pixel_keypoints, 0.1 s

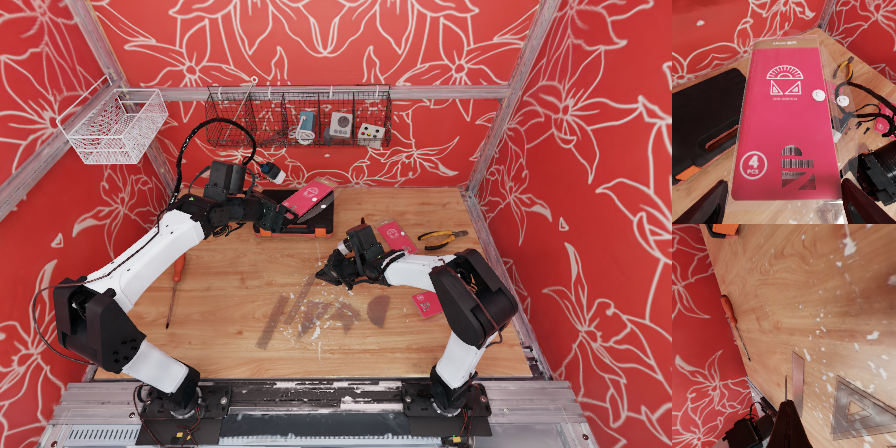R -45 141 886, -79 25 56, 54 70 46, 1. L -135 -33 811, 59 -1 81, 75 38 -54, 80. Camera 848, 0 -67 -74

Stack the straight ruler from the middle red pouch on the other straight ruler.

R492574507459588511462592506 L409479504455492518439479492
